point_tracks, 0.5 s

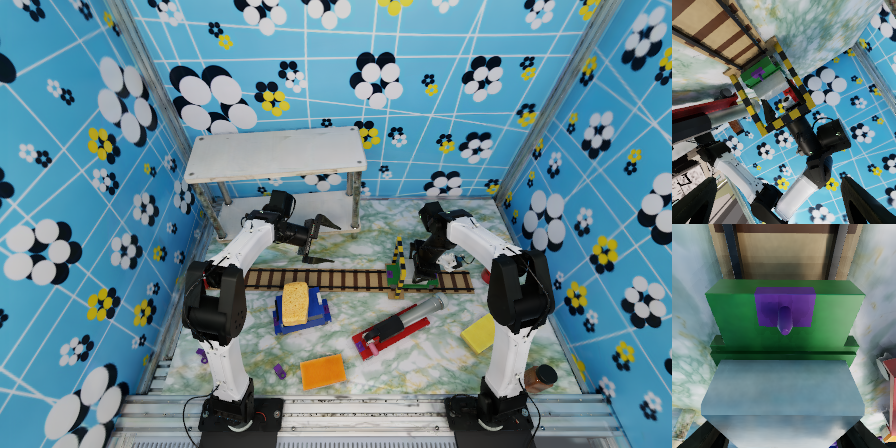R 242 143 945, -26 61 75, -2 77 -64, 75. L -7 57 860, 90 25 35, 21 -97 15, 92. Camera 894, -1 -64 -77
0: (433.1, 248.5, 0.855)
1: (411.9, 257.1, 0.975)
2: (416.3, 283.6, 0.915)
10: (293.0, 234.3, 0.818)
11: (337.5, 225.2, 0.869)
12: (329.3, 263.8, 0.852)

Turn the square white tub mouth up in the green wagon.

0: (453.5, 249.1, 0.852)
1: (429.9, 259.2, 0.968)
2: (435.3, 282.7, 0.915)
10: (293.1, 234.2, 0.818)
11: (337.6, 225.1, 0.869)
12: (329.3, 263.9, 0.852)
